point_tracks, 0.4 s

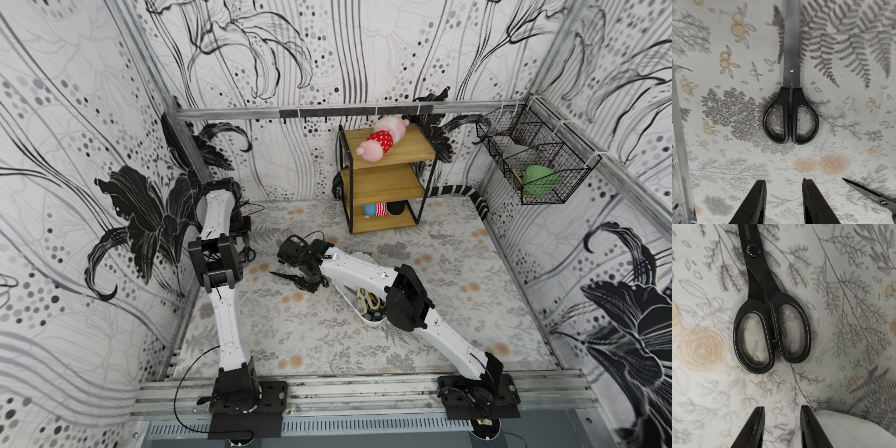R -76 184 909, -6 38 92, 45 -82 36, 27. L -343 59 973, -7 66 75, 97 -12 20, 24. Camera 874, -3 -65 -76
0: (312.4, 271.3, 0.798)
1: (309.8, 285.4, 0.901)
2: (316.6, 272.9, 0.918)
10: (232.8, 217.9, 0.883)
11: (246.3, 239.8, 0.977)
12: (233.5, 241.4, 0.969)

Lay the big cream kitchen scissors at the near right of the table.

0: (329.2, 266.6, 0.748)
1: (324.3, 286.3, 0.844)
2: (338.9, 271.4, 0.864)
10: (232.8, 217.9, 0.883)
11: (246.2, 239.8, 0.977)
12: (233.6, 241.5, 0.968)
